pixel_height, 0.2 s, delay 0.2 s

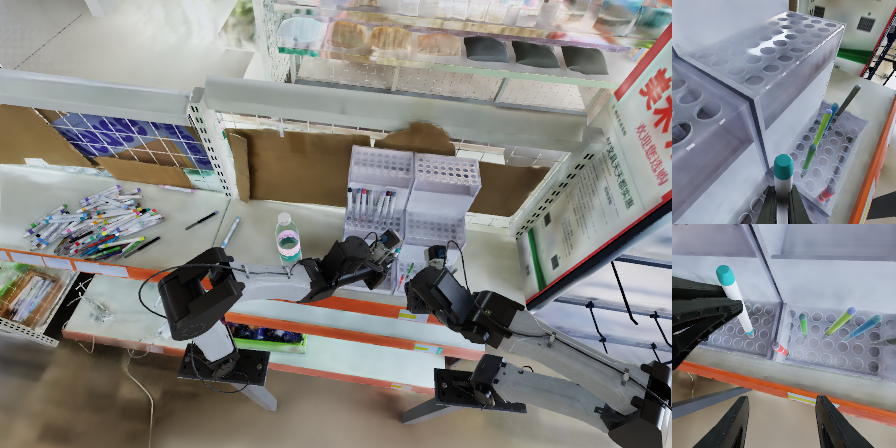R 210 778 325, -18 76 62, 98 19 5, 48. L 154 785 404, 79 42 45, 50 0 -87, 9. Camera 926, 2 84 54, 100 -2 0

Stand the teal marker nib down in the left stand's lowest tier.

R417288147500500500501 L388262126502501495494
